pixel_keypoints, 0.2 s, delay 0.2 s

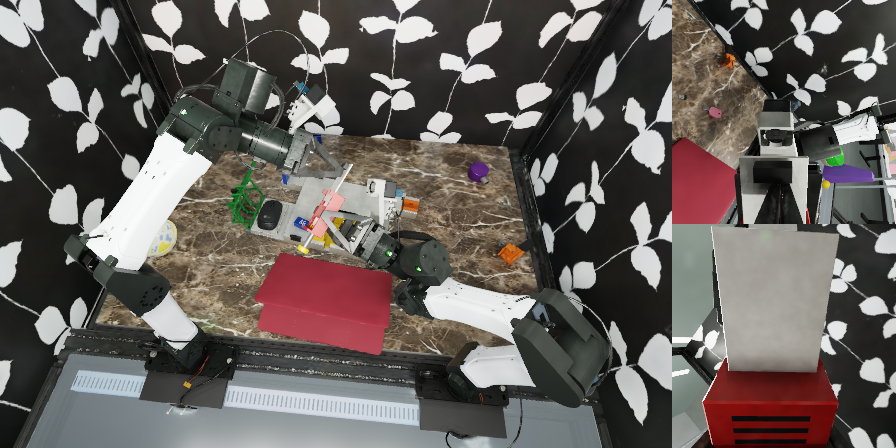R -19 -15 640, -82 -50 -29, -27 -11 96, 50. L -2 -91 630, 90 32 28, 26 10 -96, 0. Camera 909, 2 -54 -84

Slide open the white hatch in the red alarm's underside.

R543537501490490534486487472 L435372506504411505500412512
